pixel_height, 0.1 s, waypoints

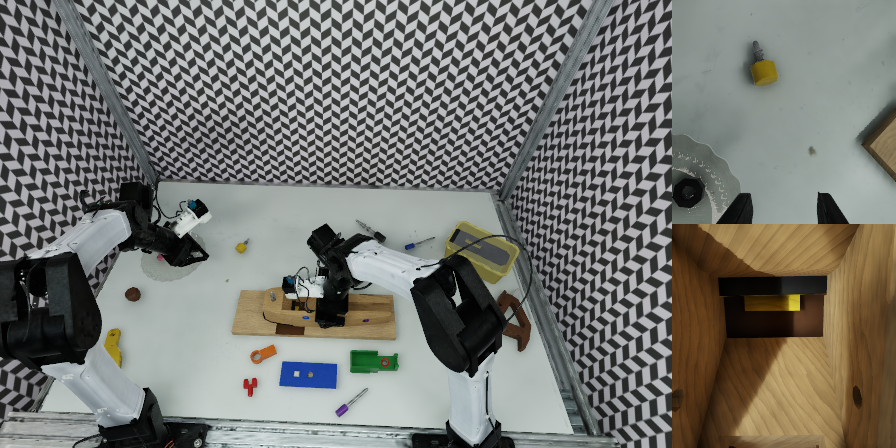R -19 775 398, -26 97 1, 4 0 100, 91. L -329 708 508, 44 84 31, 71 -11 -70, 37. Camera 817, 1 76 65, 100 -1 0

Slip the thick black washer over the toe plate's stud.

R330298090500499500501 L185250088492513522501
